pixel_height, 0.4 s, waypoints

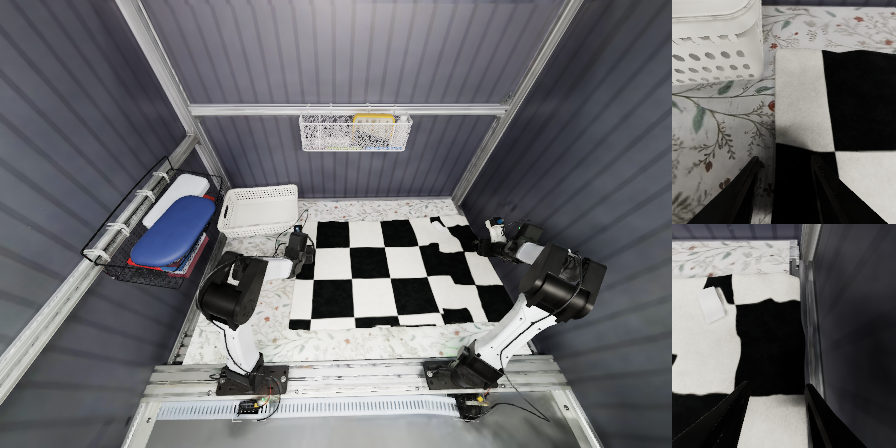R 598 743 497, -3 72 69, 100 1 3, 56. L -144 774 487, -2 71 70, 100 0 2, 55. Camera 795, 0 77 63, 100 0 0

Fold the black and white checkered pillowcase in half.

R481245052500500500499 L302254002499500500495
